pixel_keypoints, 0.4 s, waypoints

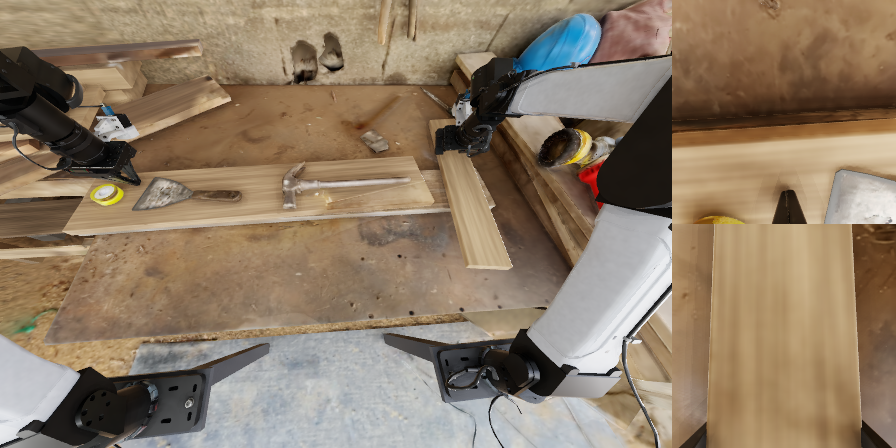R 345 -220 584, 16 3 99, 99 2 -16, 80. L -469 -101 457, -5 38 92, 100 -2 6, 0. Camera 451, 4 -44 -90

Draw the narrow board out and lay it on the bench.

R636344477602372475623372490 L254395568313451545303451545
